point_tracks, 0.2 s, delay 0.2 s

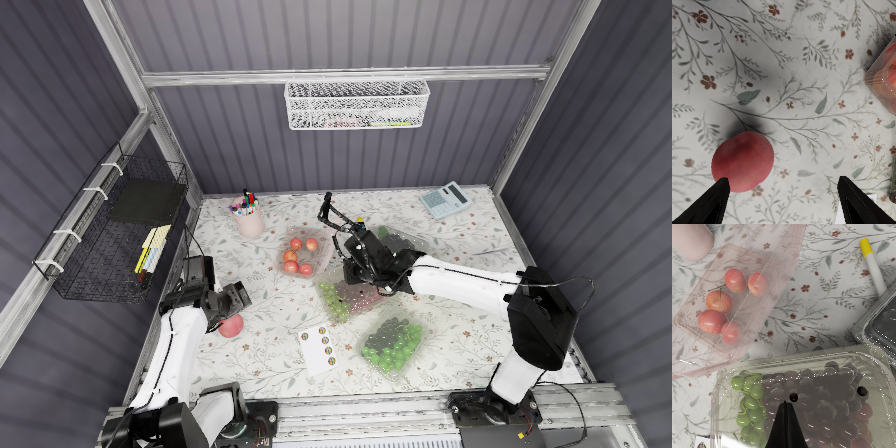R 44 115 856, -33 5 94, 94 -11 33, 0. L -268 212 814, 4 25 97, 85 -52 10, 79. Camera 870, -1 -64 -77
0: (371.3, 270.1, 0.743)
1: (348.7, 267.0, 0.852)
2: (355.5, 265.9, 0.859)
10: (212.5, 306.0, 0.698)
11: (248.9, 295.8, 0.819)
12: (215.0, 316.5, 0.809)

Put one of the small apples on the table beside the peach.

0: (371.3, 270.1, 0.742)
1: (348.7, 267.0, 0.852)
2: (355.6, 265.8, 0.859)
10: (232.4, 283.6, 0.722)
11: (256.2, 275.8, 0.848)
12: (231.8, 301.5, 0.825)
